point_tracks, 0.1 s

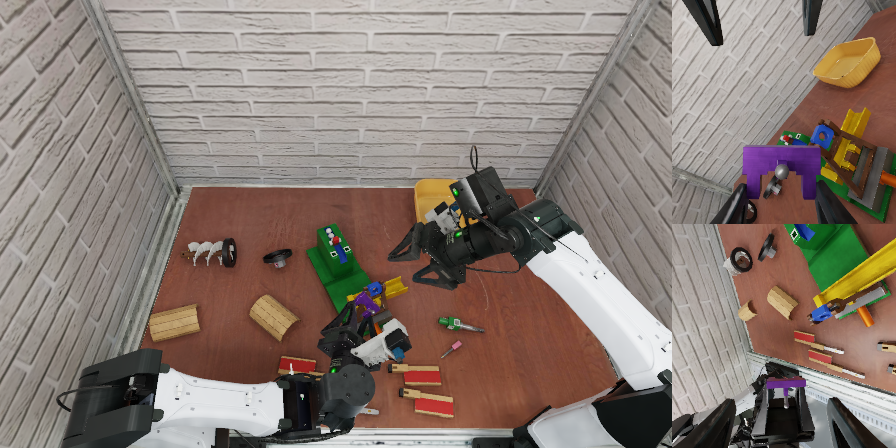R 128 77 703, -67 35 66, 70 59 40, 69. L 42 169 724, 22 -69 69, 62 64 45, 45. Camera 901, 0 -63 -77
0: (466.0, 245.6, 0.625)
1: (391.1, 252.7, 0.685)
2: (422.0, 279.4, 0.721)
10: (345.4, 377.1, 0.641)
11: (368.7, 324.2, 0.738)
12: (347.7, 305.3, 0.709)

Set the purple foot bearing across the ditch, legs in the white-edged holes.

0: (466.1, 245.6, 0.625)
1: (390.9, 252.7, 0.685)
2: (422.3, 279.8, 0.721)
10: (353.8, 360.7, 0.640)
11: (379.0, 307.8, 0.730)
12: (358.3, 290.8, 0.707)
